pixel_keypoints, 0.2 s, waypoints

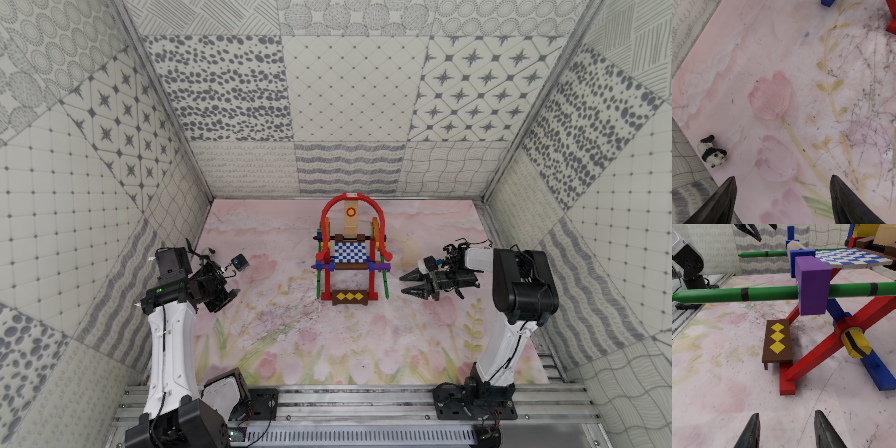R 210 184 875, -97 15 16, -1 -75 67, 38. L -290 157 776, 20 4 98, 61 77 -16, 67. Camera 881, 0 -64 -77

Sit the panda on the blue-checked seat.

R609583500570605496566576503 L358584576396586569371559564
